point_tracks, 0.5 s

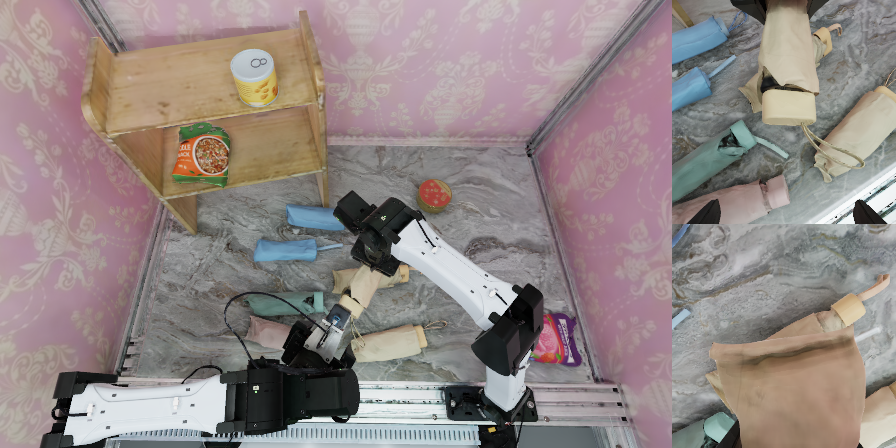R 94 86 791, 7 33 94, 87 43 -22, 45. L -13 217 655, 32 -20 93, 85 50 -18, 76. Camera 894, 0 -43 -90
0: (379.0, 246.9, 0.678)
1: (364.2, 254.6, 0.798)
2: (389.4, 267.4, 0.784)
10: (304.2, 375.2, 0.544)
11: (350.8, 351.2, 0.646)
12: (308.6, 323.4, 0.664)

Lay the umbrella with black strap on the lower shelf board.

0: (380.7, 243.0, 0.676)
1: (370.0, 251.4, 0.795)
2: (387.8, 261.0, 0.785)
10: (303.6, 375.1, 0.545)
11: (349.4, 349.0, 0.648)
12: (306.7, 322.1, 0.664)
